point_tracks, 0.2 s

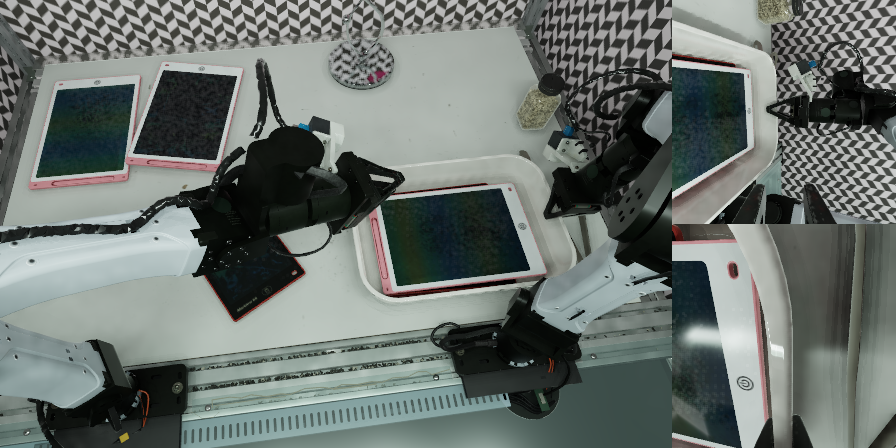R 370 -19 736, -23 46 86, 97 0 25, 7. L 75 -54 578, 83 -21 52, 38 -46 -80, 21. Camera 704, 0 -46 -89
0: (606.2, 173.8, 0.633)
1: (545.8, 212.8, 0.733)
2: (559.1, 212.9, 0.740)
10: (315.3, 200.1, 0.515)
11: (399.1, 175.5, 0.562)
12: (384.4, 191.7, 0.594)

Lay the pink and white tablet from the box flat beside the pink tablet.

0: (602.2, 182.1, 0.638)
1: (544.9, 223.7, 0.734)
2: (554.6, 224.0, 0.739)
10: (320.1, 196.3, 0.520)
11: (400.0, 184.9, 0.581)
12: (373.6, 205.3, 0.619)
